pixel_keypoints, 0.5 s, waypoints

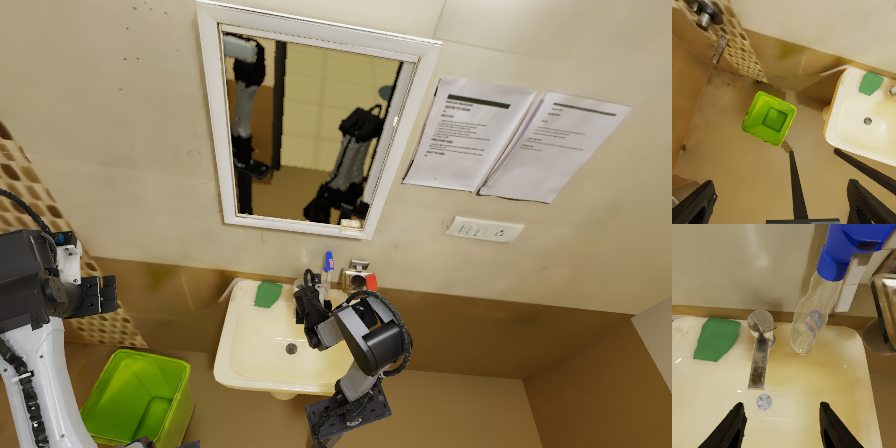R -71 242 1079, -10 -13 99, 99 5 10, 53. L -471 139 658, -30 17 94, 94 -11 32, 93. Camera 1177, 16 -64 -75

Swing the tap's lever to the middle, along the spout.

R468636514456611513482615513
